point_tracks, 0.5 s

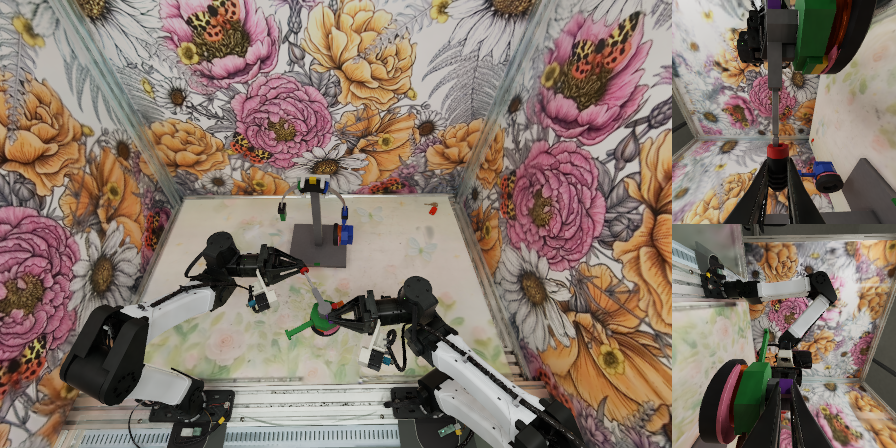R -3 205 654, -99 9 -6, -1 -65 -76, 11. L -95 105 744, 100 1 1, -2 65 76, 19. Camera 887, 0 -64 -77
0: (388.5, 311.8, 0.661)
1: (334.8, 320.3, 0.666)
2: (334.6, 314.5, 0.642)
10: (249.4, 266.0, 0.742)
11: (298.4, 270.4, 0.758)
12: (297.1, 261.8, 0.729)

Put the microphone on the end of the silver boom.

0: (388.3, 311.4, 0.661)
1: (334.4, 317.9, 0.663)
2: (334.3, 314.1, 0.648)
10: (249.3, 265.5, 0.740)
11: (297.9, 268.8, 0.747)
12: (297.2, 264.5, 0.732)
